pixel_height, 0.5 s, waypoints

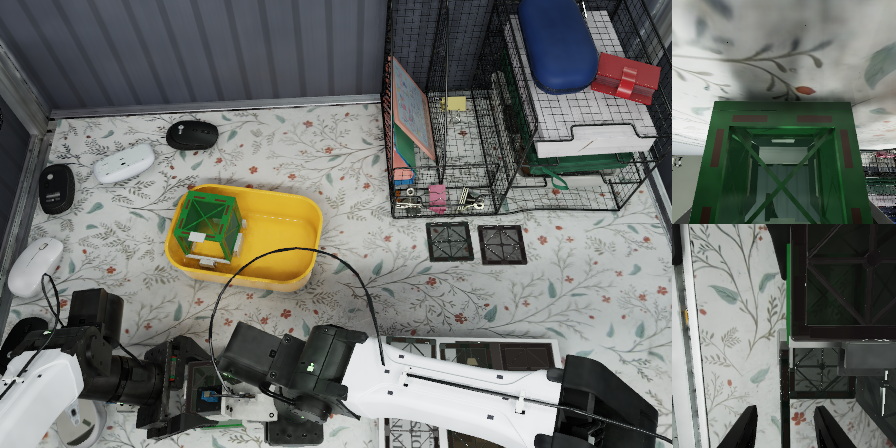R -82 777 146, -28 96 -2, -5 1 100, 38. L -188 803 180, 71 70 3, -5 1 100, 77. Camera 864, -1 87 49, 100 1 0

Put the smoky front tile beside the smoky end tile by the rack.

R287413086502499502462 L207395054499500505458
